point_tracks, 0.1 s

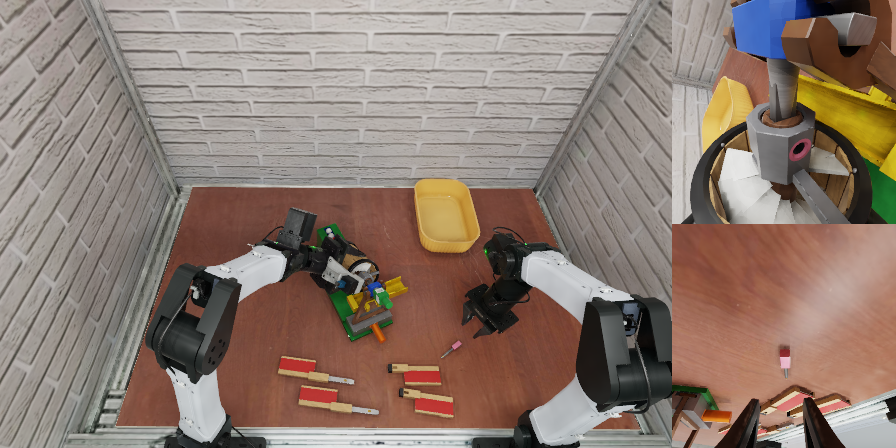R 306 233 878, -27 70 66, 54 68 -50, 34. L 42 104 915, 81 21 54, -38 90 21, 71. Camera 901, 0 -63 -77
0: (501.5, 297.0, 0.798)
1: (463.7, 318.0, 0.891)
2: (480.8, 337.5, 0.864)
10: (310.4, 259.9, 0.850)
11: (346.4, 285.2, 0.924)
12: (361.4, 251.1, 0.905)

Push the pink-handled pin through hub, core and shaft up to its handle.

0: (500.7, 298.0, 0.800)
1: (463.5, 319.6, 0.892)
2: (479.8, 338.2, 0.866)
10: (310.4, 259.9, 0.850)
11: (349.8, 277.5, 0.920)
12: (357.9, 259.0, 0.910)
